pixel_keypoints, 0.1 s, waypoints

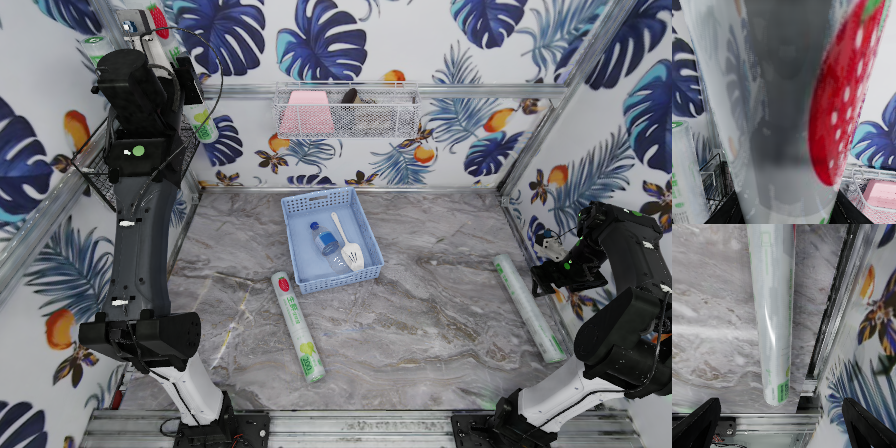R 532 160 725, 8 67 74, 99 -14 2, 90. L -298 -297 542, -17 -85 50, 99 -14 10, 48. Camera 808, 0 -63 -78

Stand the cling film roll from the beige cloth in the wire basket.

R738567528690613525736602525 L314321509330256504316258512
